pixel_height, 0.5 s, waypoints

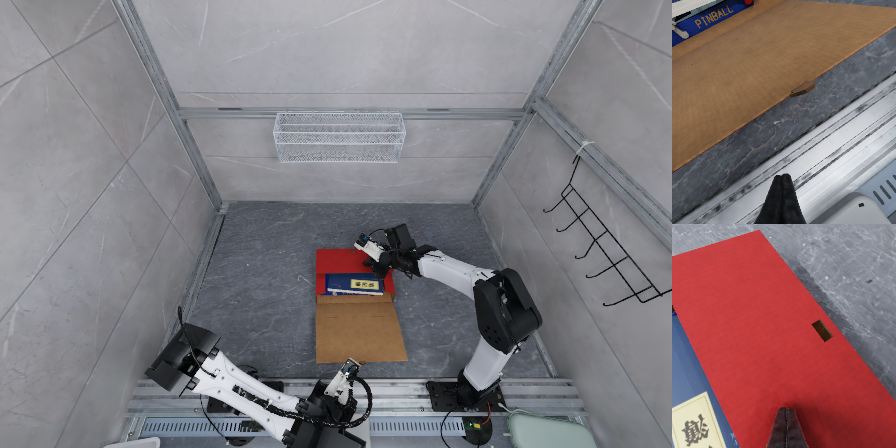R 108 798 490, -57 74 35, 51 -2 86, 0. L 26 783 127, 38 70 60, 83 3 -55, 0. Camera 889, 1 77 64, 100 -1 0

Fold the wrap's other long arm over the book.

R376260122488506507500 L344384106500500500500
